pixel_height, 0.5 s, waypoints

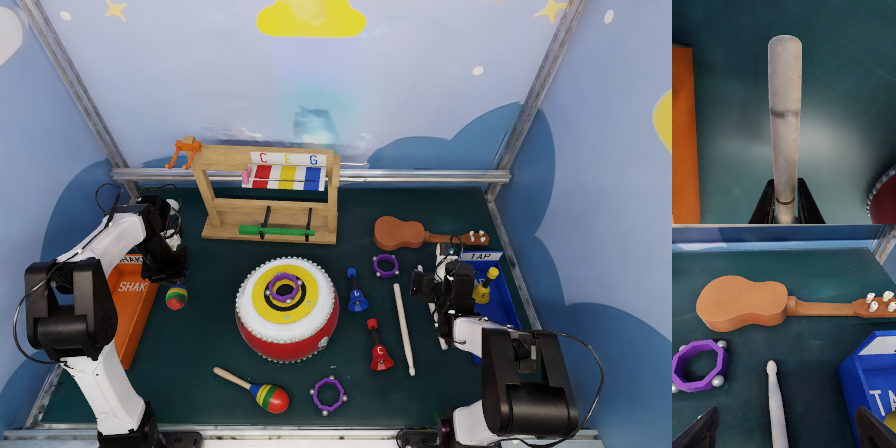R 259 812 508, 3 53 84, 100 -1 -3, 95. L -377 813 487, 9 100 2, 97 -9 21, 16. Camera 893, 1 77 64, 100 -1 0

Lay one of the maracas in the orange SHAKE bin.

R436274082 L151291103505518489484
